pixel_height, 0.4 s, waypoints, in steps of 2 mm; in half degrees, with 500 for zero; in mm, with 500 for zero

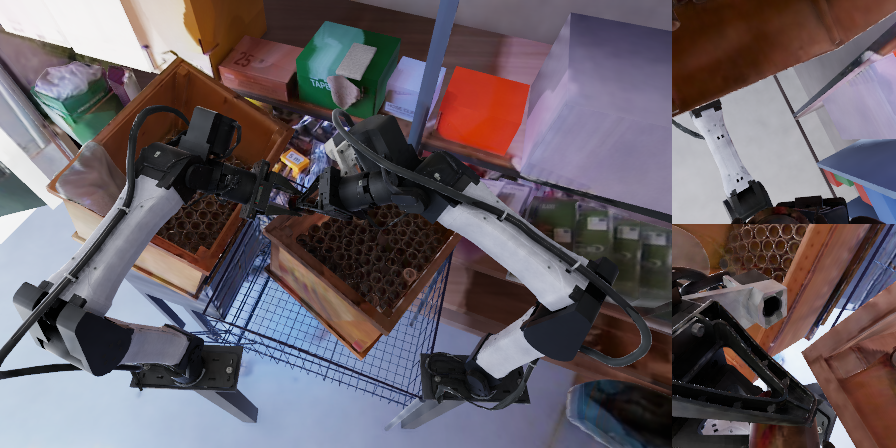R -39 552 397, -77 60 21, 64 74 21, 29. L -60 566 406, 88 47 0, 24 -45 86, 29. Camera 1715, 1 84 54, 100 -1 0

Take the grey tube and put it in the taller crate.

R309203582500500500533 L298205574499501500471
